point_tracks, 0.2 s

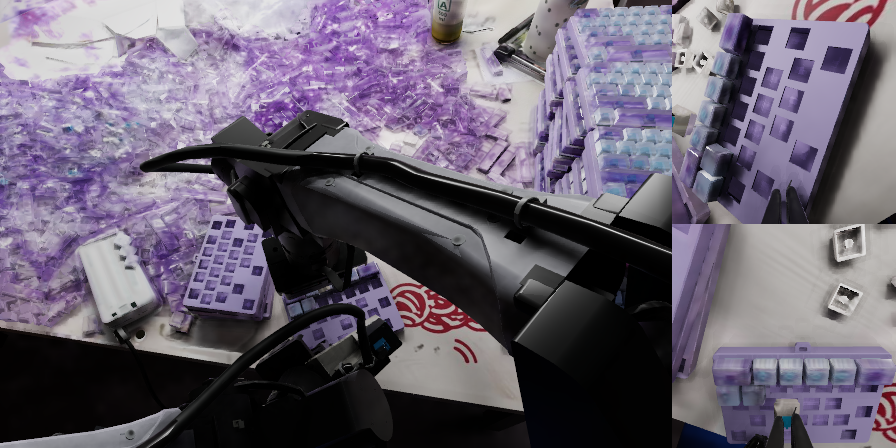R -19 67 545, 6 44 90, 94 -34 10, 3. L -15 154 543, 21 -22 95, 61 79 4, 2. Camera 571, -7 -50 -86
0: (309.4, 239.1, 0.437)
1: (311.9, 281.7, 0.544)
2: (329.5, 275.2, 0.546)
10: (294.2, 409.3, 0.429)
11: (329.1, 356.1, 0.544)
12: (318.3, 342.4, 0.543)

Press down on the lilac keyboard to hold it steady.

0: (309.6, 249.1, 0.444)
1: (313.8, 292.7, 0.549)
2: (328.9, 287.0, 0.551)
10: (291.3, 413.7, 0.433)
11: (326.4, 365.1, 0.548)
12: (316.1, 351.0, 0.548)
